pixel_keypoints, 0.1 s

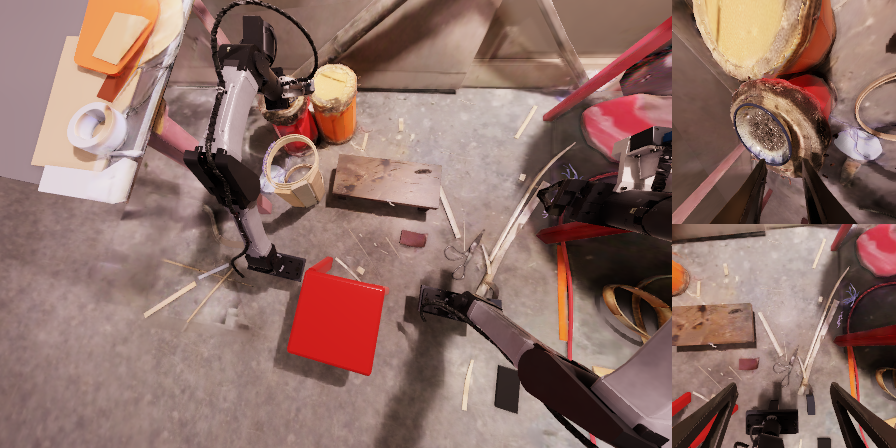R 457 -50 384, 21 -29 93, 97 20 -15, 93. L -169 -405 641, 7 -29 95, 9 95 29, 36. Camera 730, -11 -19 -98

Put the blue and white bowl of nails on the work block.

R812484500 L438300545452331535450309542
